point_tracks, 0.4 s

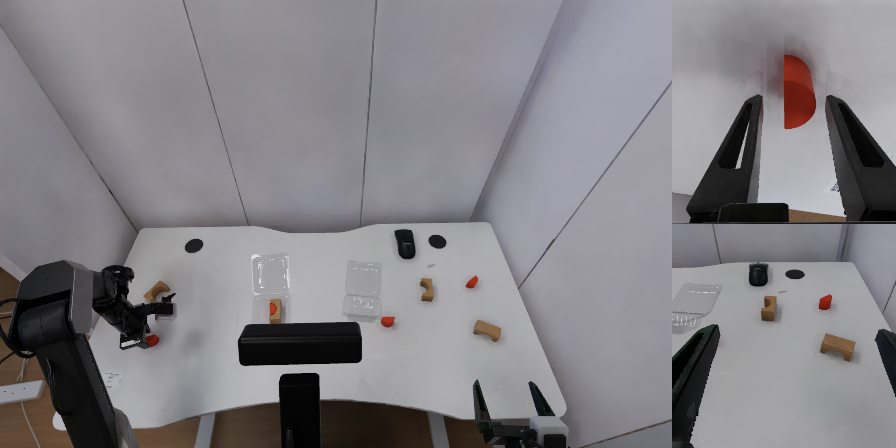R 300 292 605, 2 -70 72, 100 2 0, 92. L -489 293 882, 0 65 76, 31 72 -62, 36. Camera 891, 0 -66 -75
0: (532.6, 472.0, 0.519)
1: (474.0, 388.7, 0.605)
2: (537.5, 390.2, 0.605)
10: (124.4, 317.0, 0.791)
11: (146.0, 348.0, 0.865)
12: (146.6, 327.9, 0.899)

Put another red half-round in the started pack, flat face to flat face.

10: (125.2, 317.8, 0.793)
11: (146.7, 347.4, 0.868)
12: (147.2, 329.9, 0.899)
